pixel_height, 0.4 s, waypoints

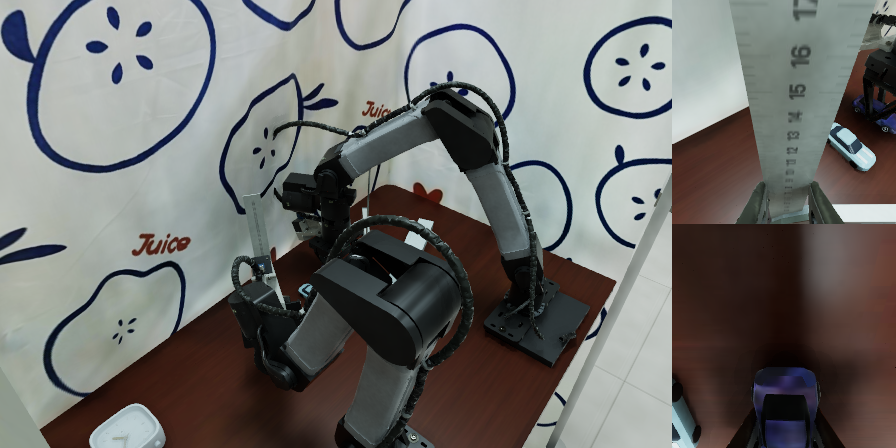R 3 722 798, 2 100 -3, 66 1 75, 31. L -115 654 633, -15 38 91, 98 -7 19, 27. Camera 743, 0 60 80, 100 0 0

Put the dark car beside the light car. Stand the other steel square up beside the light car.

R334269021500501503469 L269293108507503507473
